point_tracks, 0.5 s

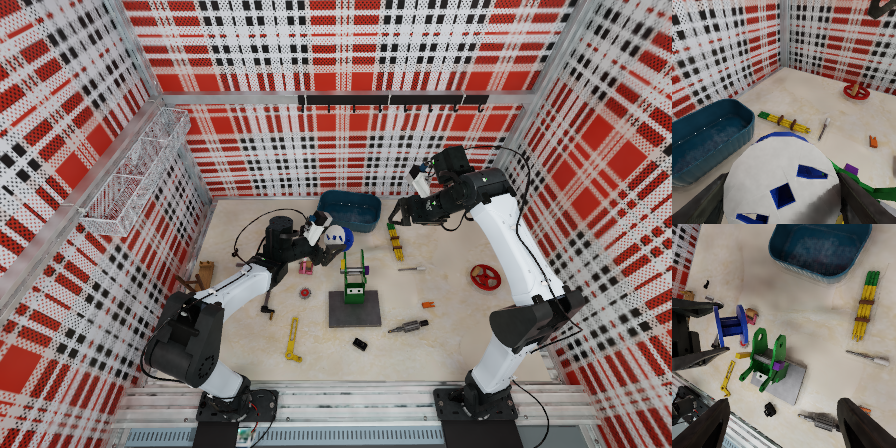R 177 -13 757, -49 25 83, 86 0 51, 76. L -5 39 841, 80 -24 54, 55 64 -53, 74. Camera 895, 0 -64 -77
0: (441.4, 204.9, 0.656)
1: (390.4, 219.0, 0.732)
2: (417.9, 219.2, 0.781)
10: (297.7, 249.7, 0.776)
11: (343.6, 248.9, 0.816)
12: (325.6, 227.0, 0.866)

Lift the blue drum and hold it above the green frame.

0: (410.1, 206.5, 0.676)
1: (360.0, 223.5, 0.729)
2: (385.4, 226.0, 0.791)
10: (307.4, 250.9, 0.763)
11: (355.6, 254.6, 0.772)
12: (346.1, 227.7, 0.808)
